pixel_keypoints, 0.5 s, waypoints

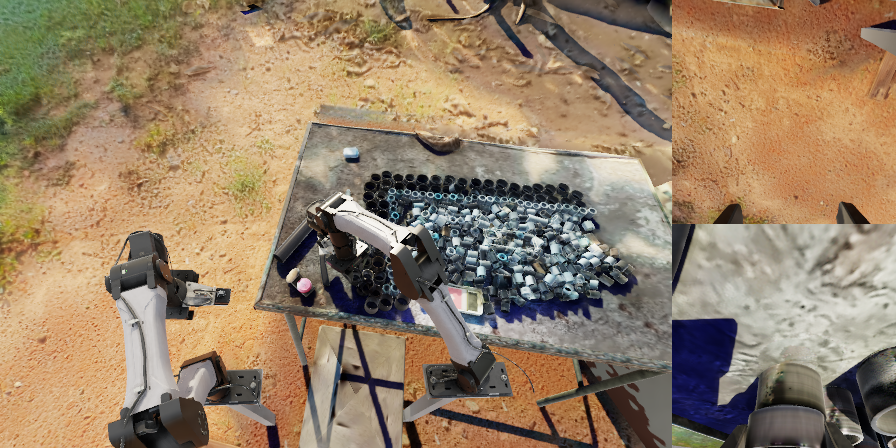R 51 140 1005, 24 71 66, 69 -60 40, 39. L -335 176 822, 2 35 94, -2 94 -35, 52. Camera 955, 0 -55 -83

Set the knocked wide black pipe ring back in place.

R506528498509577505521559501 L333600500354639498359588501
